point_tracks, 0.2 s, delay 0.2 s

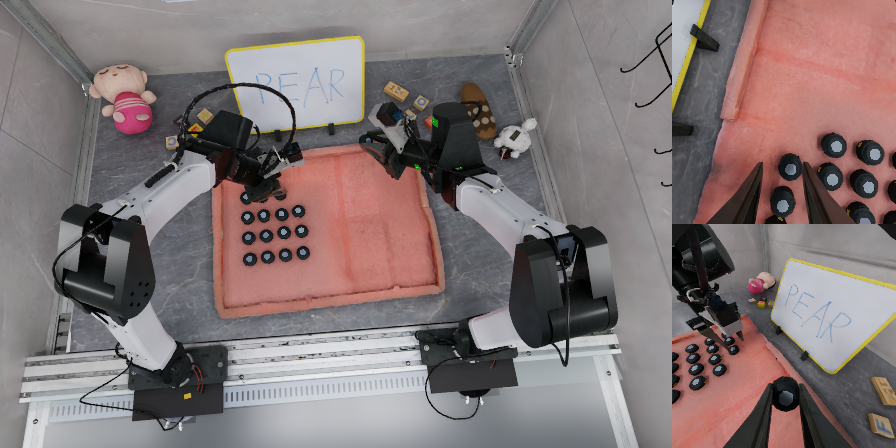R 67 -170 753, -79 -33 52, 50 -83 23, 28. L -130 -94 841, 46 11 88, 34 89 -29, 42. Camera 827, 0 -30 -95
0: (421.9, 154.8, 0.690)
1: (362.9, 150.2, 0.747)
2: (374.2, 132.0, 0.758)
10: (243.1, 170.7, 0.735)
11: (283.2, 194.9, 0.832)
12: (275.1, 171.5, 0.850)

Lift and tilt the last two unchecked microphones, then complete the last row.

0: (344.4, 157.2, 0.714)
1: (311.7, 179.7, 0.808)
2: (315.8, 164.6, 0.819)
10: (193.4, 175.8, 0.694)
11: (245.2, 195.8, 0.789)
12: (233.2, 170.8, 0.808)
